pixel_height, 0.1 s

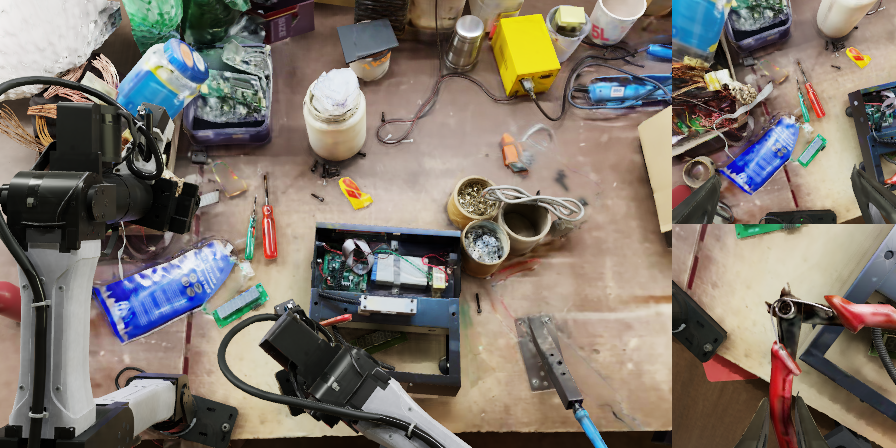R -50 886 96, -27 96 11, 87 19 45, 17. L -239 711 322, 14 89 44, 96 -1 -27, 92. Camera 1019, 0 93 36, 100 0 0

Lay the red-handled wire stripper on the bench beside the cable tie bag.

R281375138506496502485 L162194308
